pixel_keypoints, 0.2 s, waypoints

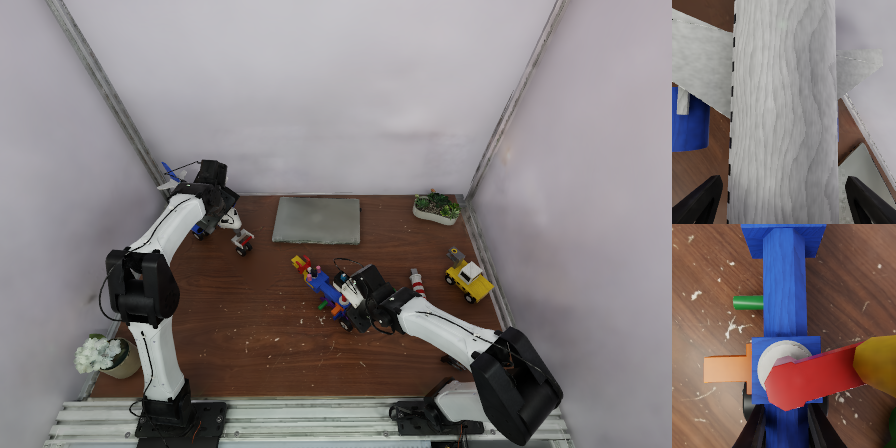R 49 238 871, -36 29 89, 69 -56 46, 28. L -358 -39 970, -25 9 97, 54 -81 21, 92. Camera 896, 1 -63 -78

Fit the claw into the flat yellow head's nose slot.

R538626500514636503522624496 L379473507397459507372506505
